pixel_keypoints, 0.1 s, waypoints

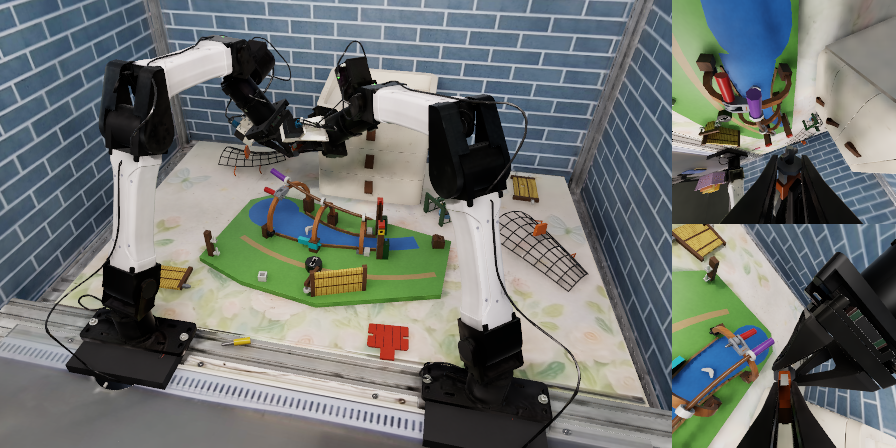R -70 -167 997, -73 24 64, -21 -97 12, 11. L -99 -167 1017, 56 65 52, 42 -76 49, 25. Camera 704, 0 -79 -62

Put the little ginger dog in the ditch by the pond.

R508353500469391501467378499 L420322500462372504448400496
